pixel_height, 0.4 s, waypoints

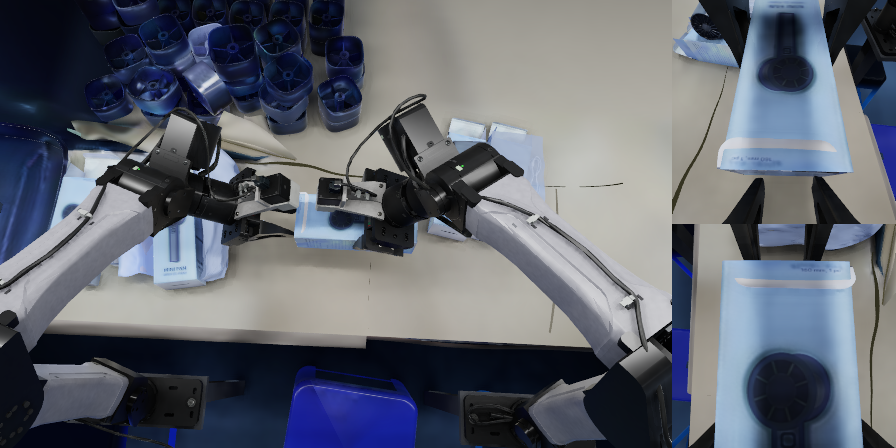R 37 665 219, -50 86 3, 7 0 100, 70. L -73 665 222, 80 59 -5, -5 -2 -100, 36. Camera 802, 0 95 31, 100 0 0

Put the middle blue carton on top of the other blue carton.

R359224137500504501496 L257217147498484501556
